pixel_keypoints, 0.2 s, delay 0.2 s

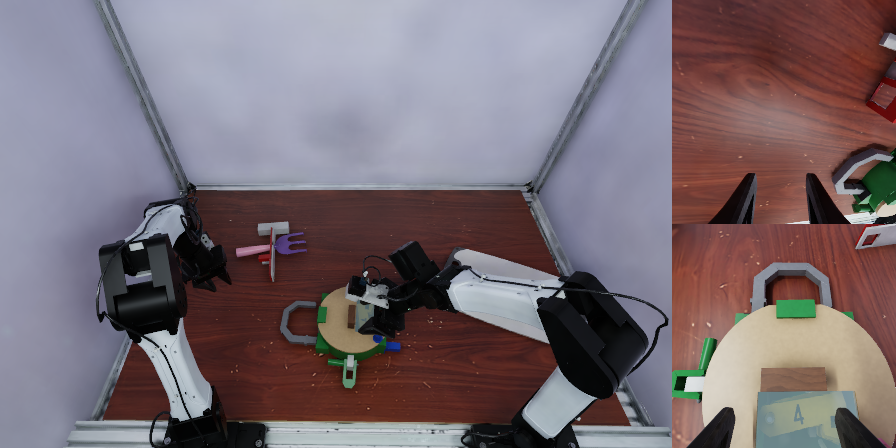R 65 207 845, -68 45 58, 9 -74 67, 67. L -284 147 920, 27 66 69, 90 -43 5, 37. Camera 862, -2 -66 -75

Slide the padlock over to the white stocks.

R569606501526656504527608498 L360544500397580500374597500
